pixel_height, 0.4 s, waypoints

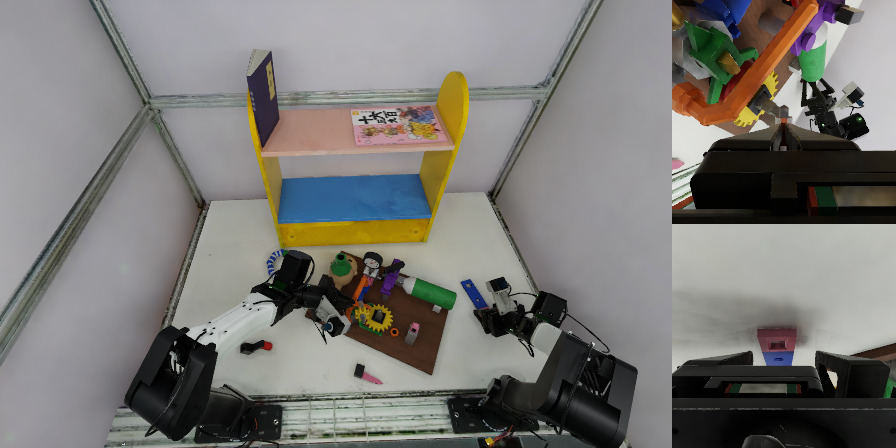R 425 852 387, -22 71 67, -96 -2 -29, 61. L 23 734 359, 87 48 9, 39 -80 45, 4. Camera 877, -1 76 65, 100 2 0

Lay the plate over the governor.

R484308014501501498501 L350302143500500500496
